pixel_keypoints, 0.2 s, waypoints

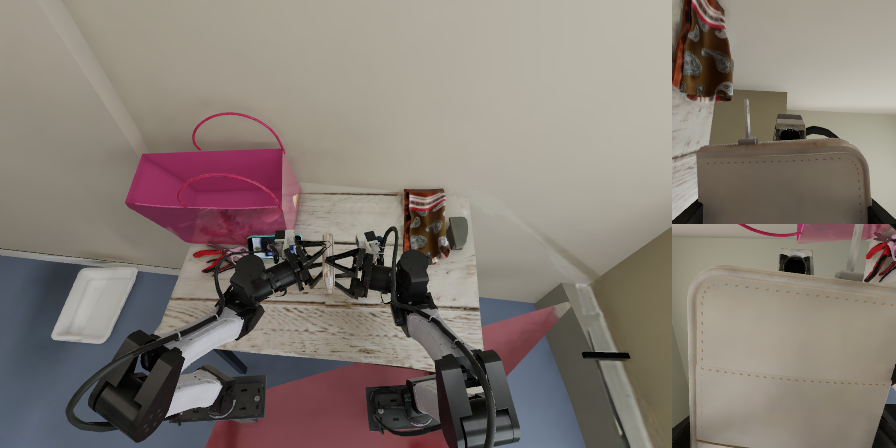R -10 105 793, -98 -15 11, 1 55 84, 92. L -23 75 821, 88 -39 27, -2 -60 -80, 81. Camera 944, 0 -56 -83

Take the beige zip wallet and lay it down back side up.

R565585497514546511513581507 L443580499489532506490560499
